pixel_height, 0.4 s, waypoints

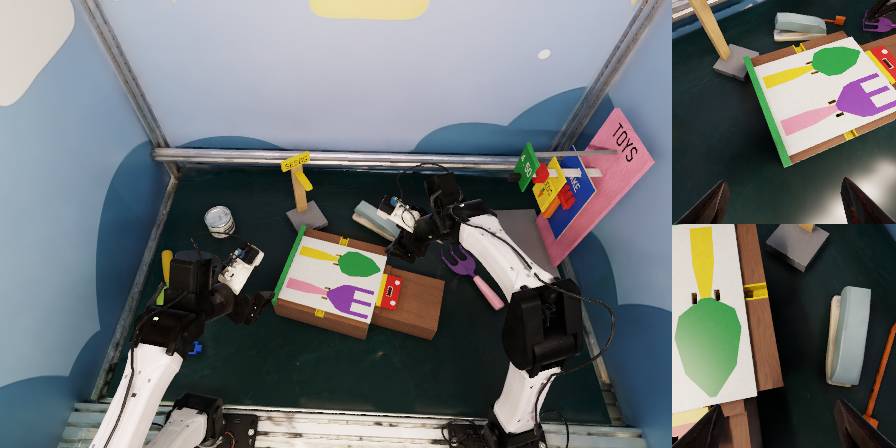R 134 817 509, -55 79 27, 44 0 90, 76. L -177 756 358, 46 67 58, 78 0 -62, 80. Camera 963, -1 83 56, 100 1 0

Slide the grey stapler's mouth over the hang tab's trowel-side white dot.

R395212105513517522499 L256286207501500501499
